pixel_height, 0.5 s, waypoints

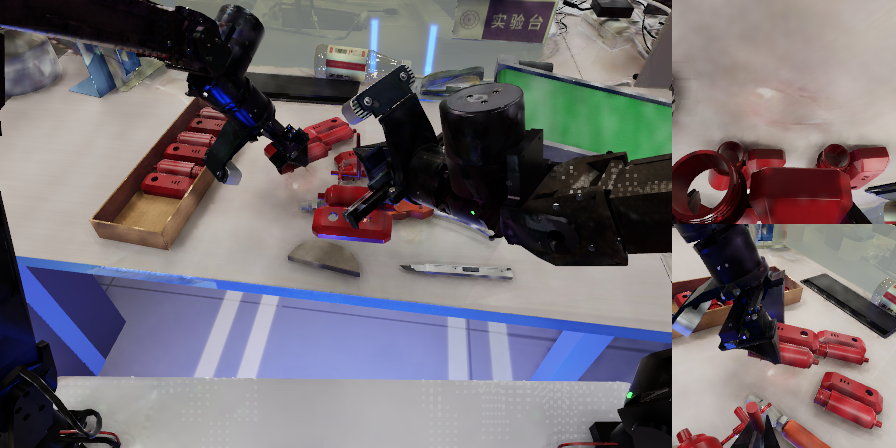R 24 321 411, -58 32 75, 74 -17 65, 4. L -80 420 553, 42 86 28, -56 0 83, 69. Camera 491, -2 73 69, 100 2 0

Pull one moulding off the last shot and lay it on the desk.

R363156170500500500496 L279177018493477496459
